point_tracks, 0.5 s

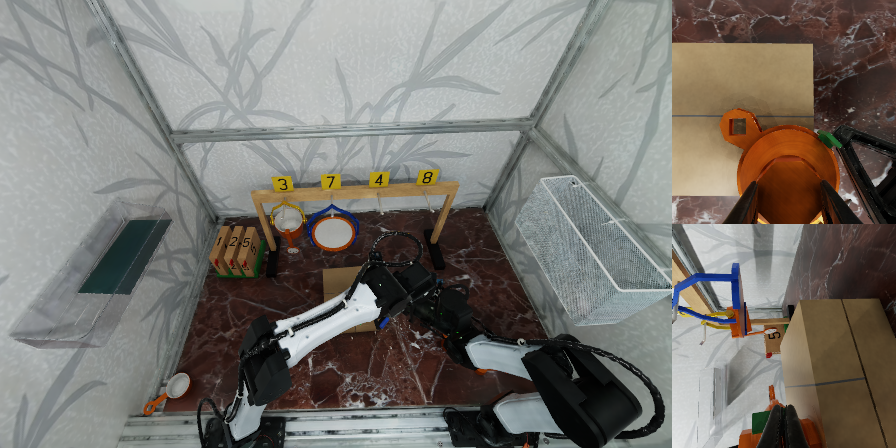R 159 192 798, -73 -35 59, 19 73 66, 0. L 108 198 746, -1 20 98, 99 -10 4, 42. Camera 869, -3 -65 -76
0: (429.7, 312.6, 0.727)
1: (390.8, 288.4, 0.791)
2: (391.2, 292.3, 0.804)
10: (384.1, 300.3, 0.628)
11: (387.3, 296.1, 0.747)
12: (364.6, 298.6, 0.745)

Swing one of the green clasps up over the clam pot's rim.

0: (428.8, 310.6, 0.721)
1: (389.4, 286.3, 0.782)
2: (389.7, 290.2, 0.795)
10: (384.2, 300.4, 0.628)
11: (379.6, 297.0, 0.746)
12: (372.3, 297.8, 0.745)
